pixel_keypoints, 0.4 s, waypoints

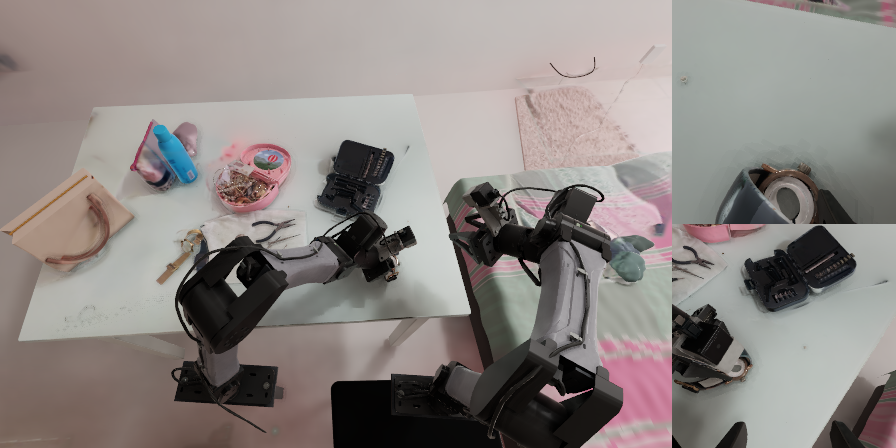R 261 9 711, -53 -18 83, 72 -61 32, 54. L 133 86 851, 64 14 76, 33 84 -43, 37. Camera 827, 0 -46 -89

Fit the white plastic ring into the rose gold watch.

R682526500614525499638489501 L524547499557566501549540497
